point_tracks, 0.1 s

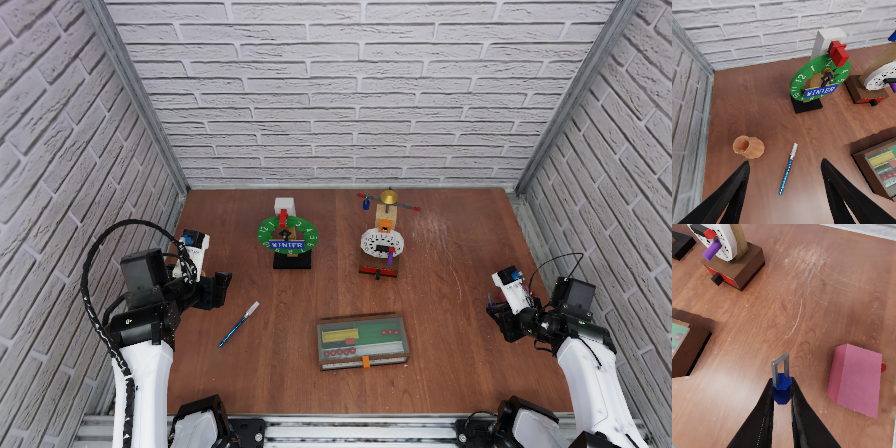R 369 200 823, -31 -1 95, 91 -31 29, 16. L -267 108 752, 17 -21 96, 98 15 -14, 72. Camera 896, 0 -62 -79
0: (538.1, 324.5, 0.709)
1: (488.2, 312.8, 0.818)
2: (500.3, 306.9, 0.828)
10: (176.7, 297.4, 0.637)
11: (231.2, 278.3, 0.745)
12: (191.0, 270.7, 0.759)

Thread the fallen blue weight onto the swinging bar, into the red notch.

0: (531.8, 315.1, 0.710)
1: (482.8, 294.0, 0.815)
2: (492.8, 289.6, 0.823)
10: (176.7, 297.5, 0.637)
11: (231.3, 278.5, 0.746)
12: (191.1, 270.9, 0.759)
